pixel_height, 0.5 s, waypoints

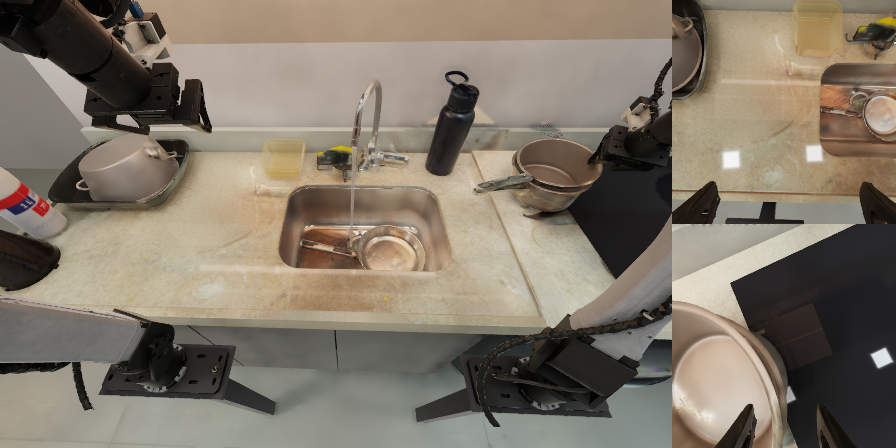R 600 419 492, 13 89 44, 92 6 -38, 44. L -246 226 365, 1 89 46, 100 -1 -1, 93. Camera 712, -2 79 62, 100 2 0

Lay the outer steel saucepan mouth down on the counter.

R597168276497500500490
